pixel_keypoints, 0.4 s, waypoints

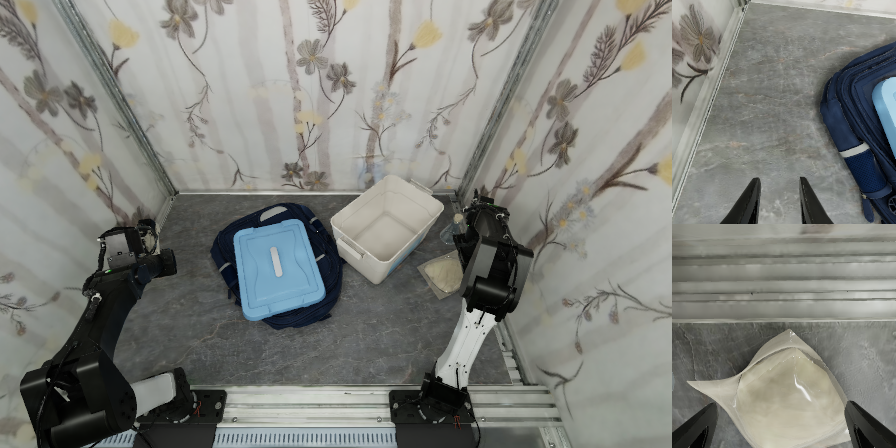R 407 123 961, 13 62 78, 0 78 -62, 92. L -470 97 844, -13 -7 99, 98 -15 12, 30. Camera 880, 1 -63 -77

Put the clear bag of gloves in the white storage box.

R631540539618547537628596532 L310567500338550499324554500
